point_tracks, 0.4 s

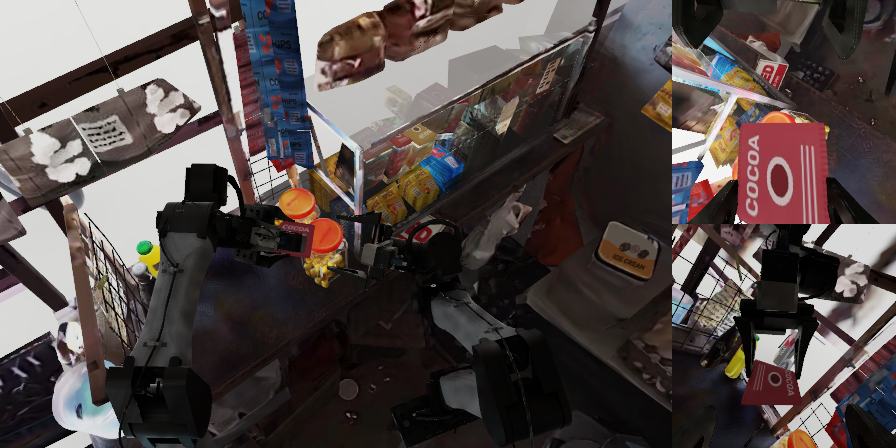R 3 35 802, -98 -18 -3, 19 -98 -8, 92. L -95 26 836, 67 11 74, -15 99 -1, 63. Camera 970, -1 -56 -83
0: (402.4, 255.1, 0.805)
1: (332.1, 272.9, 0.807)
2: (343.5, 212.8, 0.798)
10: (232.7, 231.5, 0.748)
11: (282.6, 259.5, 0.835)
12: (289.3, 216.3, 0.837)

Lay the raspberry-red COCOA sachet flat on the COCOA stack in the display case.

0: (402.6, 255.1, 0.804)
1: (332.1, 272.9, 0.805)
2: (343.8, 212.6, 0.796)
10: (230.7, 227.9, 0.725)
11: (282.9, 252.1, 0.816)
12: (290.2, 212.0, 0.810)
